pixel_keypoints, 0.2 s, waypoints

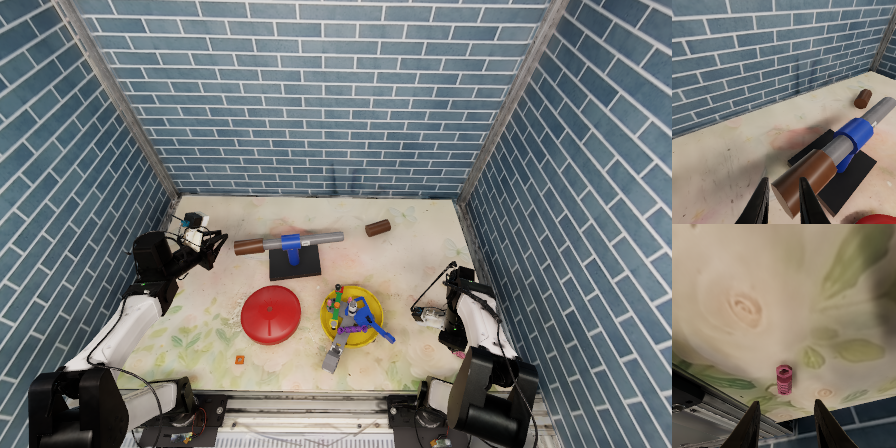R 323 320 822, 19 71 68, 50 -67 55, 38. L -315 33 821, 49 -47 73, 86 39 -32, 20. Camera 899, 2 -62 -78

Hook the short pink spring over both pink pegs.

R621646502614695497622663503 L348555500392524498379513502
